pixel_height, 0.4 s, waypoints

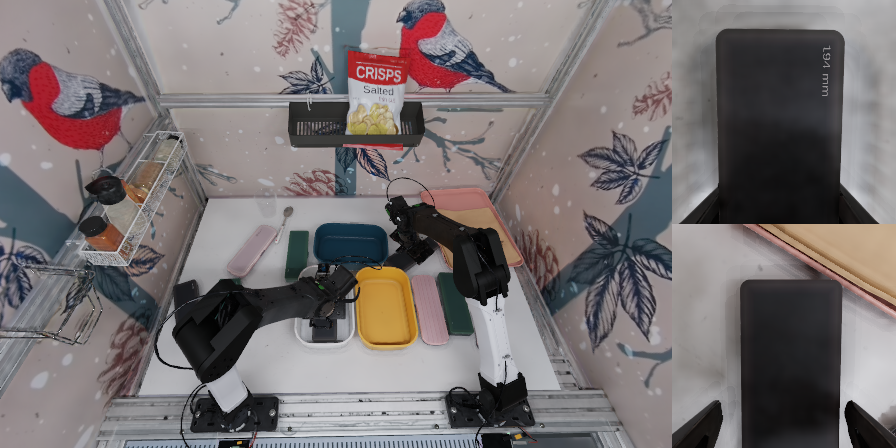R 265 850 601, 30 93 23, 58 1 -82, 91. L -28 843 389, 1 93 37, 100 -1 0, 69. Camera 882, 0 77 64, 100 -1 0

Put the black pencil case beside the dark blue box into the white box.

R413253019498500500500 L326307038501500499515
